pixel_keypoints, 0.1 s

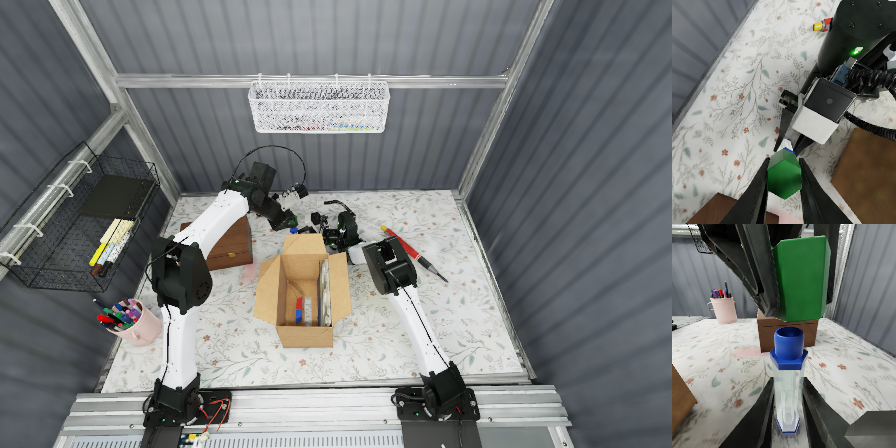R -137 46 1019, -100 0 -2, -1 -78 63, 27. L -136 -11 951, 47 30 83, 48 70 -53, 26. Camera 877, 0 -64 -77

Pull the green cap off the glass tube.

R496529514460534526461527510 L428456450460475460457467445
